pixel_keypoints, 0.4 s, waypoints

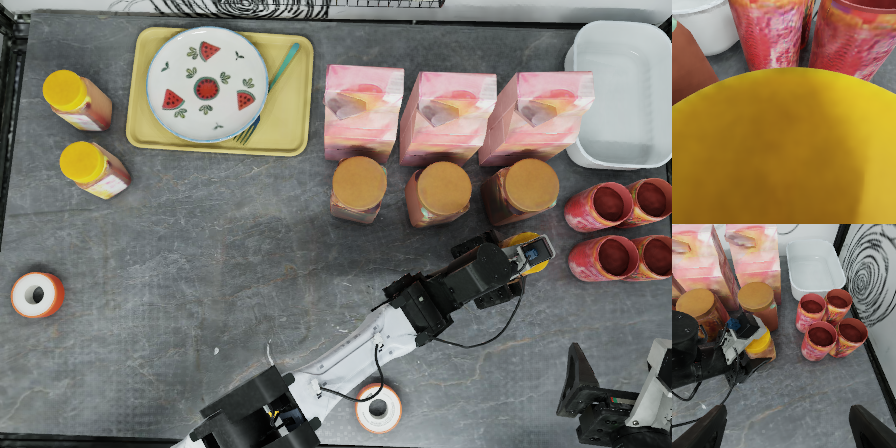R 321 155 607, 9 -68 73, 99 13 0, 89. L 278 52 834, 75 -24 61, 40 90 -14, 55. Camera 865, 1 -15 -99

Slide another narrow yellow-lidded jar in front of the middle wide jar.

R814856500729693500827711500 L630583496691593494662504498
